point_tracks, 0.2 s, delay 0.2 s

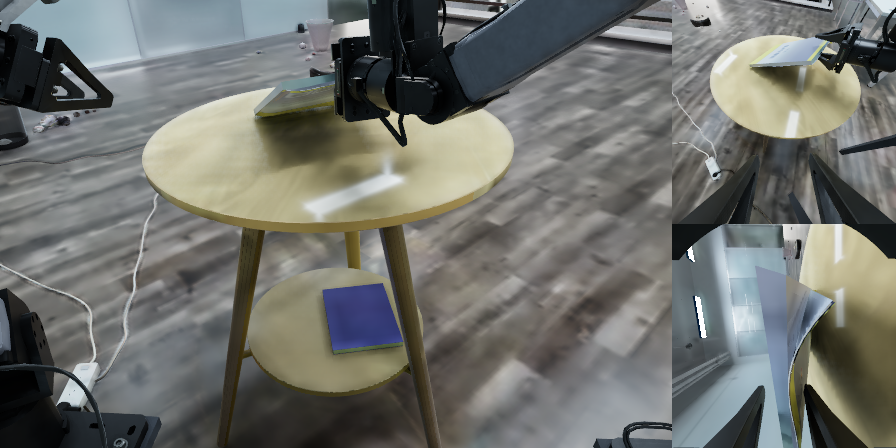R 7 -214 674, -37 -35 86, 5 92 40, 44. L -265 -137 500, 54 13 83, 80 22 -55, 55. Camera 290, -3 -85 -52
0: (378.3, 82.4, 0.571)
1: (340.0, 50.5, 0.662)
2: (342.1, 96.9, 0.687)
10: (-54.1, 43.6, 0.400)
11: (103.8, 97.0, 0.479)
12: (67.8, 92.1, 0.520)

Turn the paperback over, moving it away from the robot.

0: (376.2, 87.0, 0.582)
1: (337.3, 66.4, 0.682)
2: (343.3, 119.4, 0.701)
10: (-54.1, 43.3, 0.400)
11: (104.0, 96.8, 0.479)
12: (67.6, 91.9, 0.521)
